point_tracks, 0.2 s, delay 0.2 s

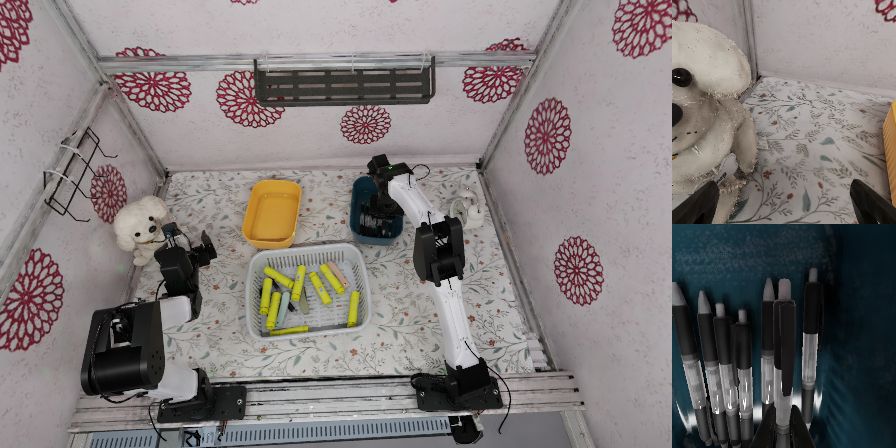R 154 -21 1103, 5 40 91, 99 7 -9, 9. L -408 43 954, -31 -58 75, 94 -28 18, 92. Camera 951, 1 -55 -83
0: (387.6, 199.8, 0.993)
1: (379.8, 217.1, 1.104)
2: (389.1, 217.8, 1.102)
10: (186.6, 269.5, 0.864)
11: (207.7, 233.9, 0.964)
12: (166.1, 245.6, 0.944)

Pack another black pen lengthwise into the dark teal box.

0: (388.6, 204.2, 1.017)
1: (381.1, 220.8, 1.127)
2: (387.3, 221.3, 1.126)
10: (186.5, 269.5, 0.864)
11: (207.7, 233.9, 0.964)
12: (166.0, 245.6, 0.944)
